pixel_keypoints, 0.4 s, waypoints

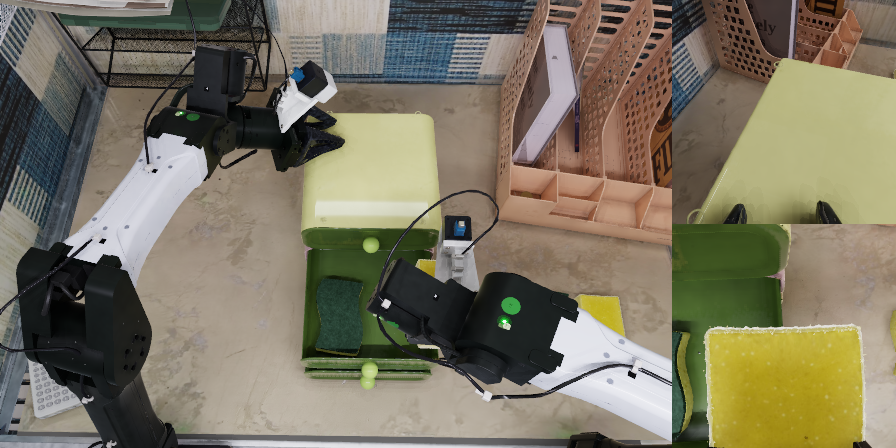R 140 105 662, 7 -3 100, 100 5 -7, 56. L -7 -135 750, 87 -4 49, 28 86 -43, 35. Camera 858, -1 -43 -90

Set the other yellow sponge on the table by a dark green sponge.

R693652504634622502688623506 L420372527497405530486362536
